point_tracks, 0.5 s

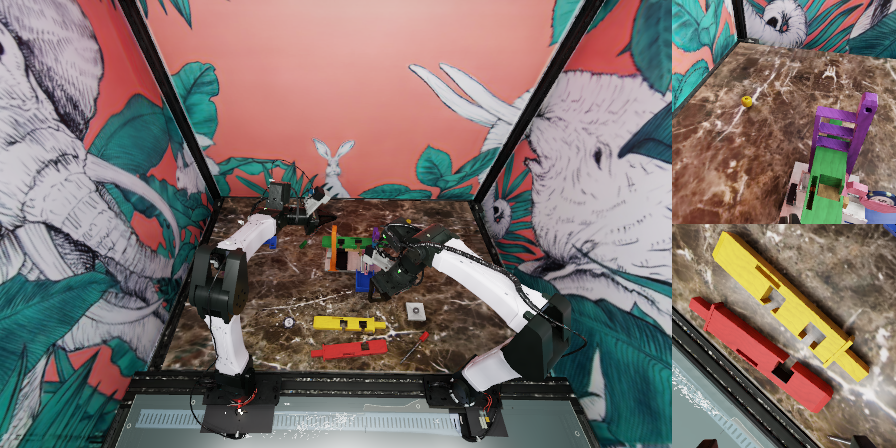R 117 193 738, -42 67 61, 73 -14 66, 59. L -12 -20 867, 92 3 38, 23 75 -62, 0. Camera 874, 1 -64 -77
0: (404.4, 269.7, 0.665)
1: (369.6, 299.9, 0.712)
2: (388.1, 290.5, 0.764)
10: (295.3, 216.1, 0.822)
11: (333.0, 220.1, 0.861)
12: (331.6, 215.5, 0.874)

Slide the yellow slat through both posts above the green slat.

0: (397.9, 283.9, 0.667)
1: (371.8, 315.9, 0.724)
2: (382.6, 294.4, 0.779)
10: (295.3, 216.1, 0.822)
11: (332.9, 220.1, 0.862)
12: (331.5, 215.5, 0.874)
